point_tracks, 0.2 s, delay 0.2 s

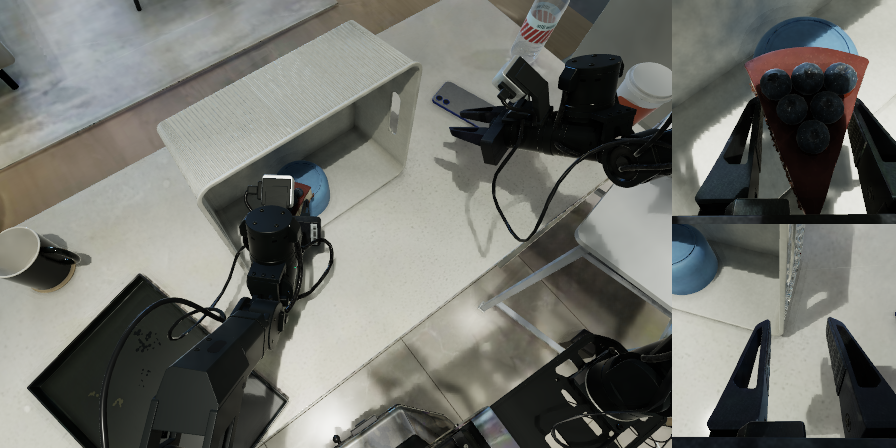R 202 -163 643, -69 -28 67, 60 -74 31, 34. L -78 -34 686, 3 -60 80, 100 3 -1, 48. Camera 724, 0 -40 -92
0: (539.9, 131.6, 0.563)
1: (454.1, 133.4, 0.635)
2: (471.2, 110.9, 0.652)
10: (280.2, 249.8, 0.590)
11: (310.1, 204.7, 0.686)
12: (270.0, 203.3, 0.687)

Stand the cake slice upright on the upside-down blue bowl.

0: (539.9, 131.6, 0.563)
1: (453.8, 133.6, 0.635)
2: (471.3, 110.6, 0.652)
10: (279.1, 231.6, 0.602)
11: (310.9, 189.9, 0.696)
12: (273.3, 187.0, 0.698)
